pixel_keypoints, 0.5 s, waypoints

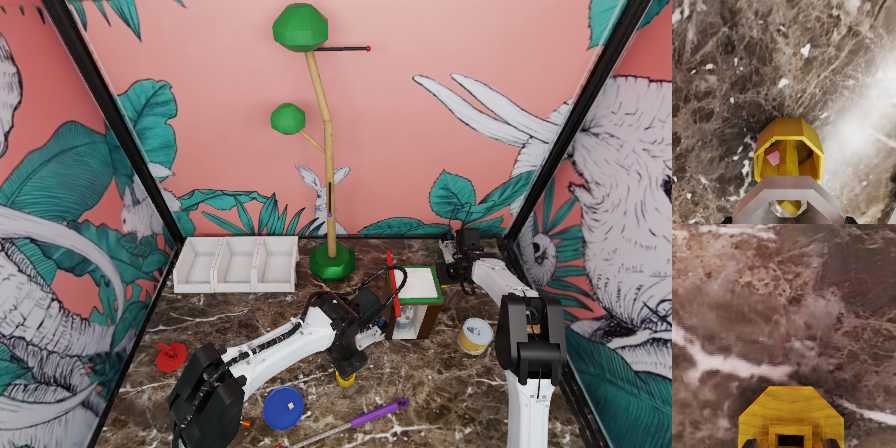R 336 156 1027, -5 25 97, 99 -10 7, 29. L 24 325 785, 10 65 75, 52 61 -60, 45. Camera 882, -1 -70 -71

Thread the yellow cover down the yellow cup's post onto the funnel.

R624568500605576501612575499 L504674484512708504508697470
